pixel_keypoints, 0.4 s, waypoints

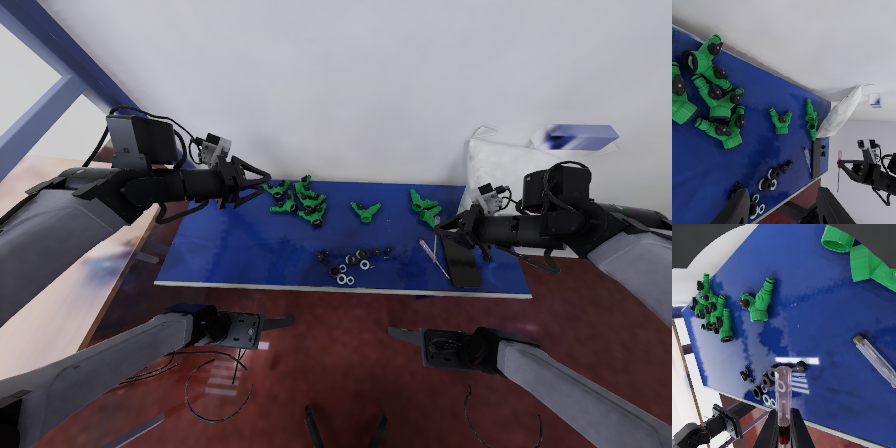R 254 13 455, -54 0 84, 71 53 46, 10. L -171 -94 431, 72 -17 67, 57 -40 -72, 48. Camera 562, -2 -44 -90

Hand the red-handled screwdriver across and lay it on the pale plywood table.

R600484581543469468544478471 L404447684458427552458455549
